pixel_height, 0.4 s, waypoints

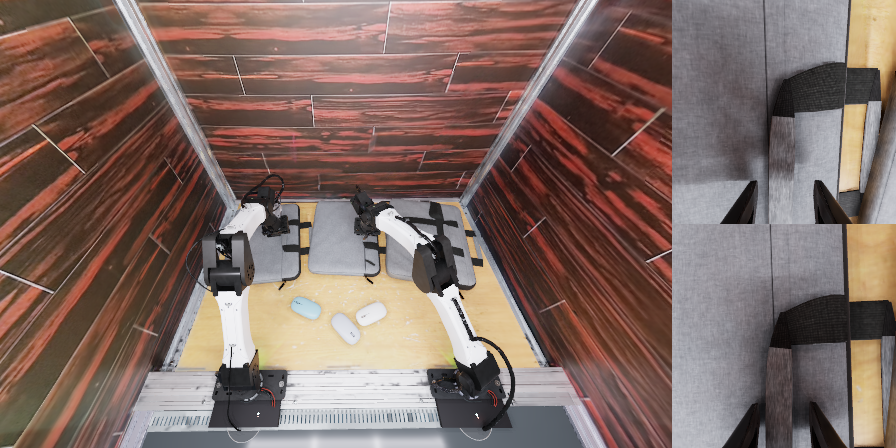R 122 754 572, 4 91 42, 100 -1 -7, 37. L -224 742 556, 17 94 29, 97 -21 9, 37. Camera 801, 0 78 63, 100 1 0

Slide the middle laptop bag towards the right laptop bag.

R365231040502500501499 L285235039500500500499
